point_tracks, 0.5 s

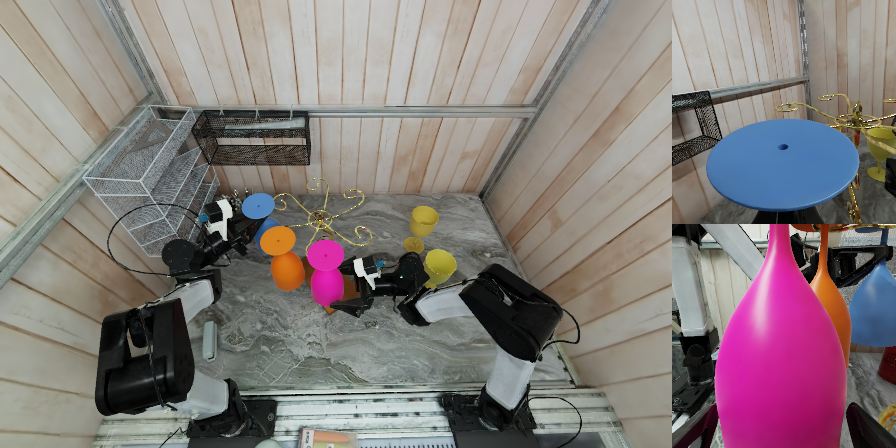R -6 155 660, -99 1 -11, -8 -76 64, 92. L -181 -20 644, 80 -56 20, 59 69 -42, 11. Camera 801, 0 -63 -77
0: (380.9, 284.9, 0.673)
1: (335.3, 308.8, 0.624)
2: (331.9, 267.0, 0.696)
10: (216.5, 244.4, 0.619)
11: (263.9, 220.0, 0.637)
12: (257.9, 211.4, 0.650)

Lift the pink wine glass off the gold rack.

0: (372.9, 285.3, 0.675)
1: (327.4, 309.9, 0.622)
2: (323.9, 267.8, 0.694)
10: (216.4, 244.5, 0.619)
11: (263.4, 219.3, 0.638)
12: (258.4, 212.1, 0.649)
